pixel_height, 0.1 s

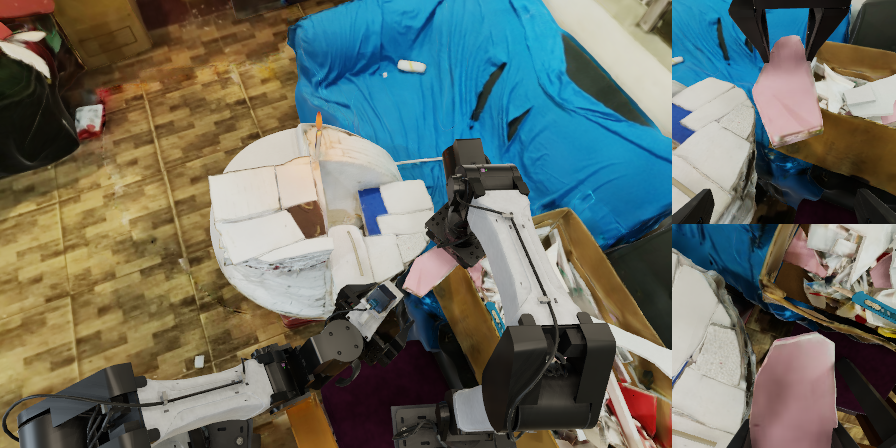R 203 718 309, 8 99 7, 68 -1 -74, 44. L 84 725 207, 68 38 62, 67 2 -75, 86. Camera 1044, -1 89 45, 100 1 0

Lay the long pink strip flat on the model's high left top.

R456247334503501497456 L391303326501500498499
